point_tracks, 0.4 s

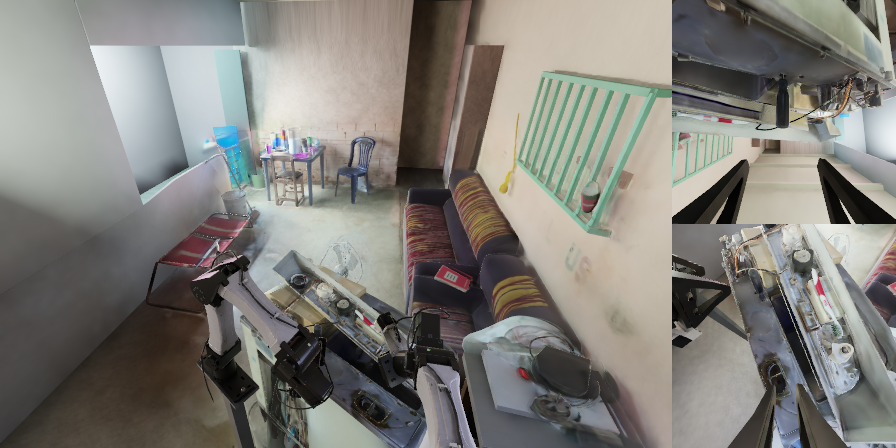R 123 341 774, -33 35 88, 89 -21 41, 22. L -76 324 869, 16 6 98, -98 -10 17, 73. Camera 855, 0 -87 -49
0: (412.1, 364.5, 0.669)
1: (378.7, 365.7, 0.765)
2: (392.7, 359.1, 0.783)
10: (296.0, 356.8, 0.750)
11: (292.5, 338.4, 0.876)
12: (325.0, 344.0, 0.861)

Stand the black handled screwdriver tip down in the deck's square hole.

done
